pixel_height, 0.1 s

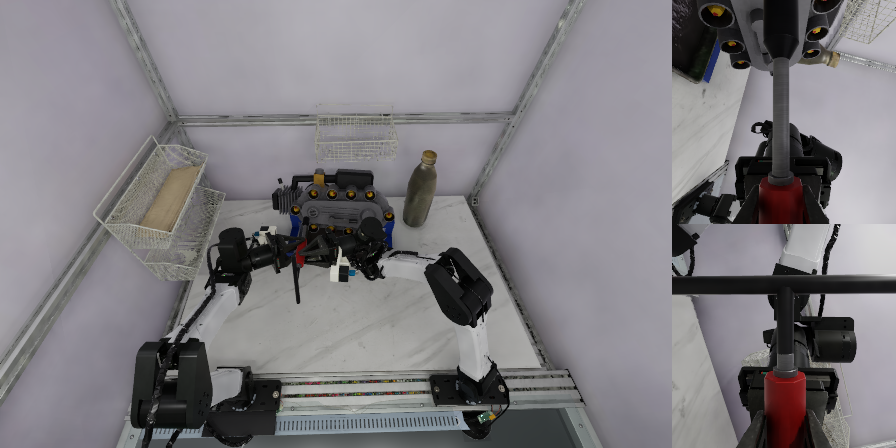R -86 610 394, -93 -10 -36, 0 -97 26, 24. L -98 624 444, 88 14 46, 2 -97 26, 24. Camera 881, 0 77 64, 100 0 0

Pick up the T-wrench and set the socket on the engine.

R303257271499499500531 L301244259501500500476
